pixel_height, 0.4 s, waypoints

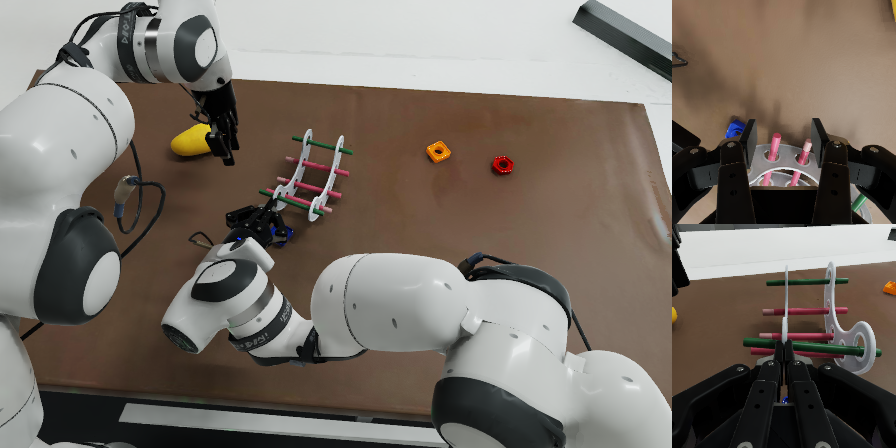R -121 834 506, 31 31 90, 95 -1 -33, 4. L -208 799 608, 9 97 -25, 7 24 97, 49. Camera 929, 1 87 48, 100 -1 0

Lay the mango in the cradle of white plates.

R272205094500500500496 L193121103524453516539
